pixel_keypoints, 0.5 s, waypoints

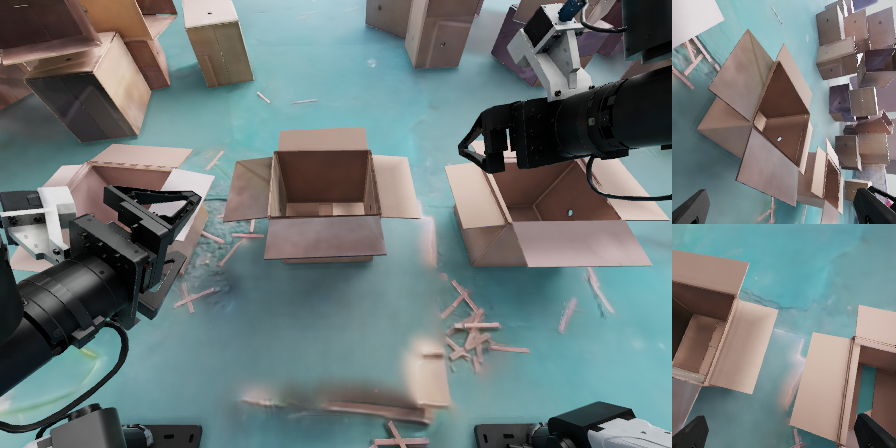R 209 -105 369, -23 -11 97, 96 -21 21, 93. L -173 9 319, 31 -44 84, 46 -70 -54, 94. Camera 554, -2 -57 -82

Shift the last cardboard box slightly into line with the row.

done
